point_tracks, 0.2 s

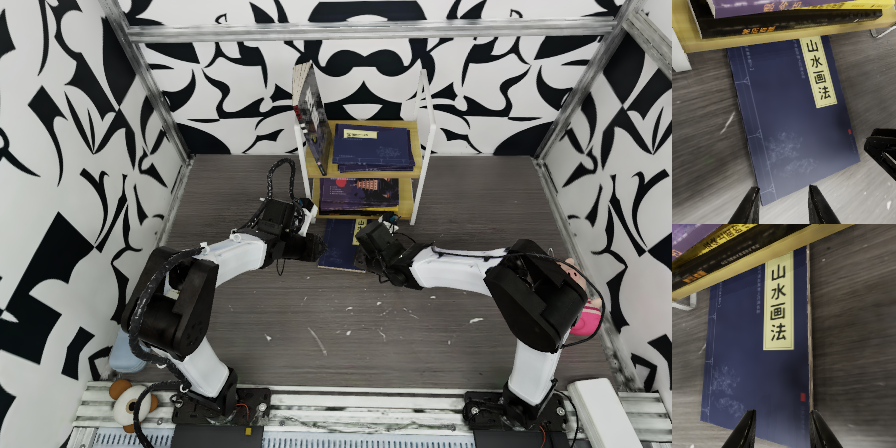R 75 79 943, -24 -4 97, 91 35 24, 32. L -46 61 940, 55 10 83, 83 7 -55, 29. Camera 873, -2 -57 -82
0: (382.2, 261.5, 0.827)
1: (356.1, 251.6, 0.937)
2: (374.1, 258.3, 0.949)
10: (287.2, 245.3, 0.840)
11: (326.0, 248.7, 0.926)
12: (310.4, 246.7, 0.954)

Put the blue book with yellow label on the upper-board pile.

0: (381.8, 261.5, 0.827)
1: (355.8, 251.6, 0.937)
2: (373.7, 258.0, 0.950)
10: (288.6, 245.5, 0.858)
11: (326.6, 250.9, 0.943)
12: (311.2, 249.0, 0.971)
